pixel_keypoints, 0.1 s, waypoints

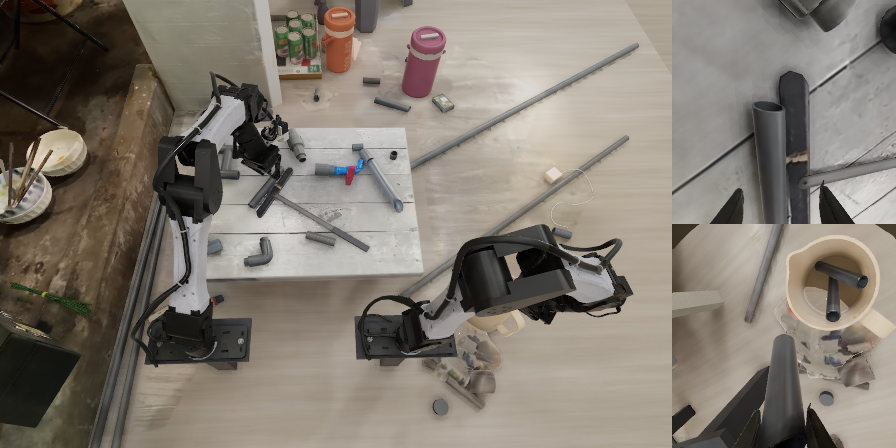R 393 168 876, -20 20 96, 79 62 3, 28. L -177 -134 1028, 24 53 81, 82 33 -47, 45. Camera 1177, 2 -47 -88

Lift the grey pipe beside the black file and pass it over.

R723596527680595525693605524 L417387527442440523427432519
